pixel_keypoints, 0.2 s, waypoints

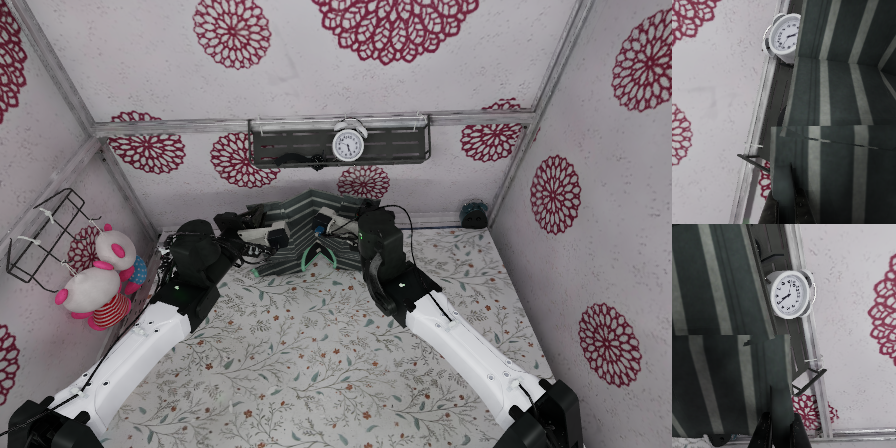R 64 -38 723, -5 -65 76, 20 -75 -63, 11. L -162 -29 737, 40 -65 64, 26 75 60, 11. Camera 887, -2 -69 -72

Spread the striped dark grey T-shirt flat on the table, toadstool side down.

R538563495528510497530498509 L386571474423514475420503484
